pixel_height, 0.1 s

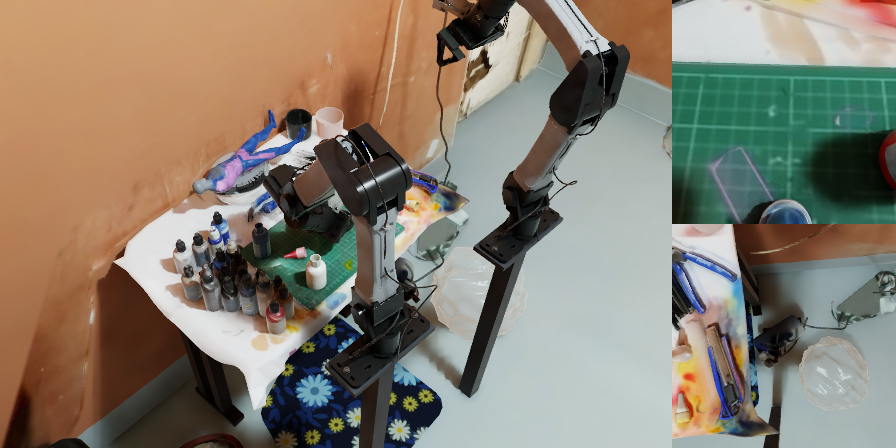R 248 716 1132, -30 90 33, 74 0 67, 92. L 12 994 917, 46 70 55, 76 1 -65, 39. Camera 1018, 0 74 67, 100 0 0

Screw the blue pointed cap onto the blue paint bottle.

R457052302500500500500 L344222018497498499499
